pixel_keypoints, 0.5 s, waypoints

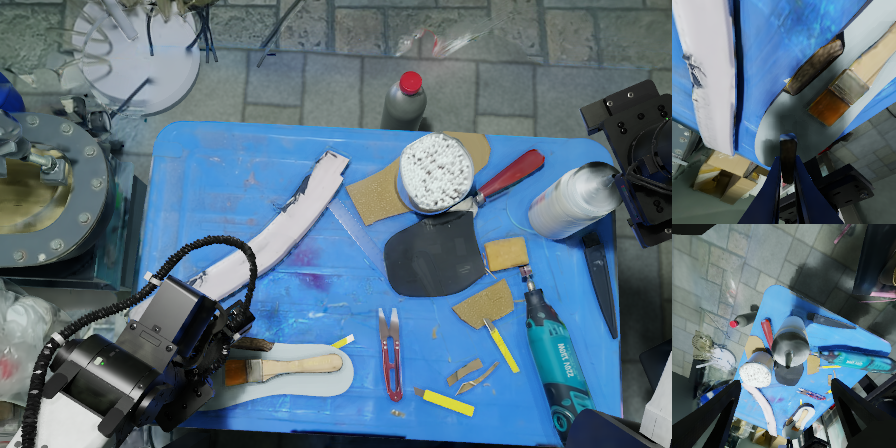R 287 -52 628, 4 6 100, 39 92 -7, 94. L -186 179 746, -1 20 98, 64 76 -15, 13. Camera 826, 0 -20 -98

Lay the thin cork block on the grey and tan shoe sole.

R830388576749364567797506554 L323728523357736519342709519
